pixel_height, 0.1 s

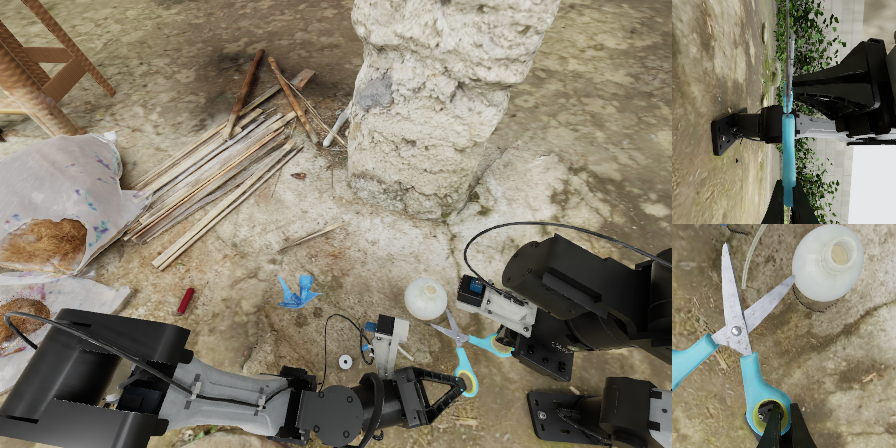R 232 475 97, -17 98 9, 48 0 88, 8. L 150 484 35, 98 1 20, 2 -100 0, 7. Camera 622, -3 84 54, 100 4 0

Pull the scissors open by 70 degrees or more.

R500328146499469500492 L455388136500500500494
